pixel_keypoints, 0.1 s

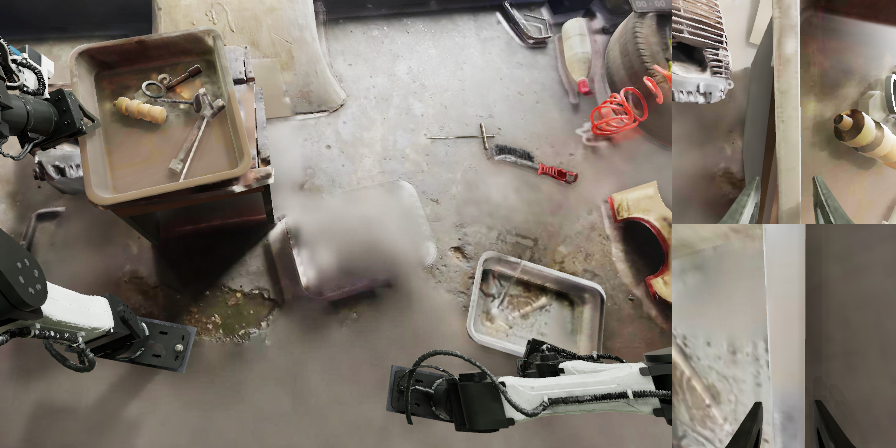R 483 323 1027, 27 6 96, -31 95 2, 36. L -434 -168 722, 13 -11 99, 94 -31 -16, 38. Camera 1057, 10 -30 -95

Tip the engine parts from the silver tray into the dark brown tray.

R693727473679685481671723479 L177359463263374464232396471
